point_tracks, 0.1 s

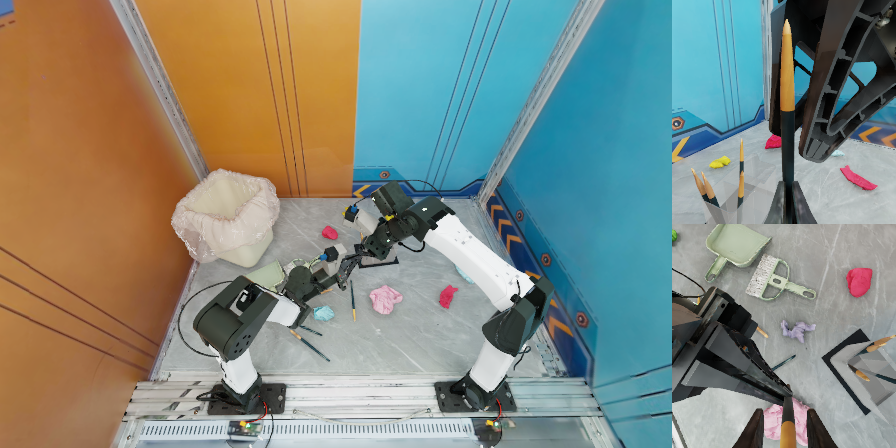R 78 67 759, -46 38 80, 48 -66 58, 29. L 63 96 793, 84 -49 21, 52 64 -57, 6. Camera 867, -1 -65 -76
0: (391.1, 232.8, 0.663)
1: (360.4, 254.6, 0.745)
2: (367.8, 242.0, 0.773)
10: (322.2, 279.7, 0.768)
11: (360.2, 260.6, 0.785)
12: (355.3, 254.3, 0.800)

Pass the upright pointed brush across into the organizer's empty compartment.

0: (389.4, 230.0, 0.658)
1: (357.5, 250.4, 0.741)
2: (365.4, 237.8, 0.769)
10: (322.2, 279.7, 0.768)
11: (359.7, 259.9, 0.787)
12: (355.8, 255.0, 0.798)
